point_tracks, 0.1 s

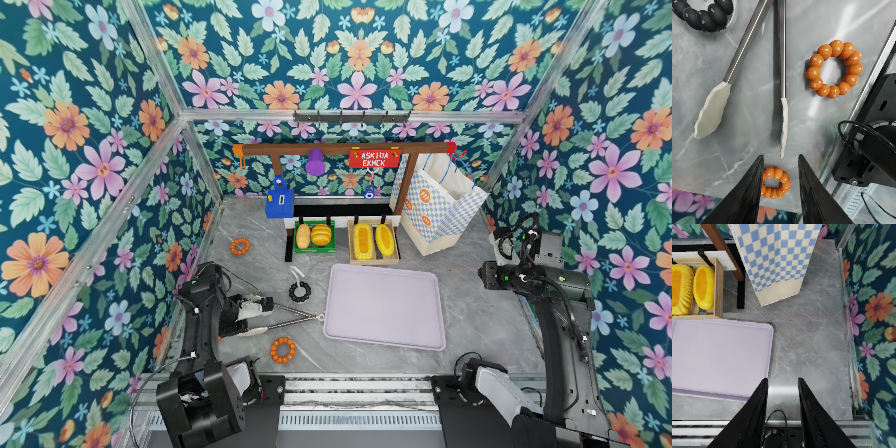R 400 129 730, -1 8 100, 100 1 1, 33. L -265 287 798, 16 57 80, 26 76 -60, 35. Camera 901, 1 -63 -78
0: (518.4, 278.1, 0.610)
1: (477.8, 272.8, 0.730)
2: (497.9, 272.9, 0.730)
10: (223.5, 310.2, 0.702)
11: (244.5, 333.2, 0.782)
12: (243.3, 314.6, 0.814)

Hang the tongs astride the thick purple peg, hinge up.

0: (518.2, 278.1, 0.610)
1: (477.8, 272.9, 0.730)
2: (497.6, 272.9, 0.730)
10: (228.1, 315.0, 0.722)
11: (248.1, 336.9, 0.802)
12: (246.9, 318.9, 0.834)
